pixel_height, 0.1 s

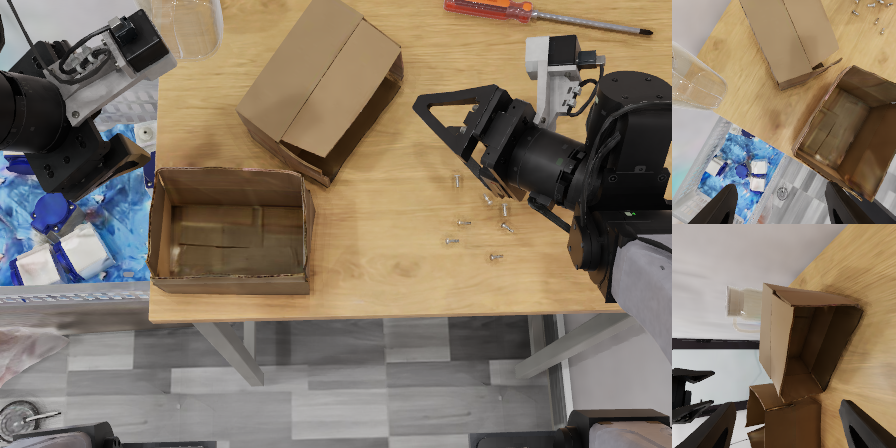R 101 730 321, -76 36 54, 43 90 -1, 78. L -187 666 287, 42 87 28, 51 3 -86, 64. Camera 858, 0 96 29, 100 0 0

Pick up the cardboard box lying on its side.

R415105127510498522497 L148135179502522495499
